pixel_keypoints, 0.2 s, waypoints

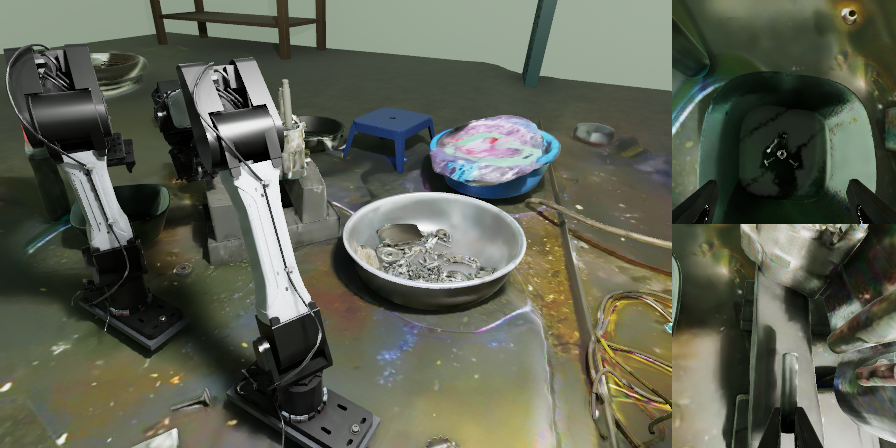R -275 -111 928, 0 27 96, 92 -37 10, 11. L -513 -119 948, -20 44 88, 93 -20 31, 87. Camera 565, 0 -86 -52

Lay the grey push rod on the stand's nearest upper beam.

R359381513371415514381409512 L257372500297416499249427501
